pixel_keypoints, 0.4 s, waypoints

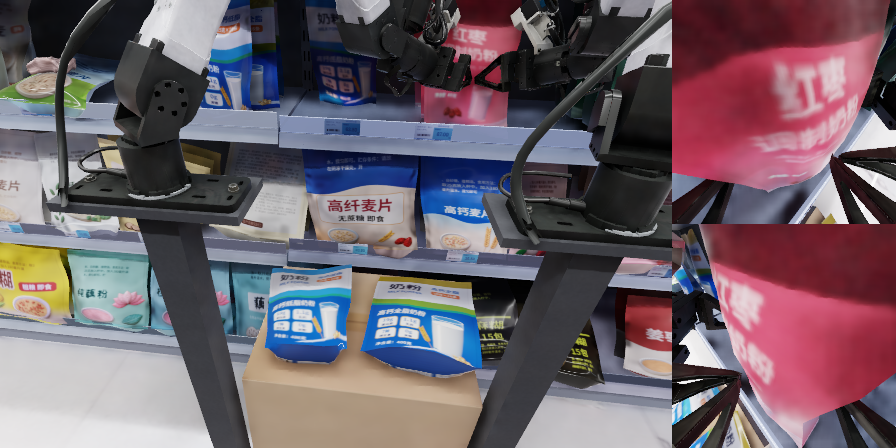R 312 -286 725, -55 -14 82, 82 -27 50, 92. L 216 -293 737, 68 -4 73, 69 38 -62, 92. Camera 282, 1 -83 -56

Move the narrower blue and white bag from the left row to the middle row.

R758274399665288412703281414 L560258424622282434569271435
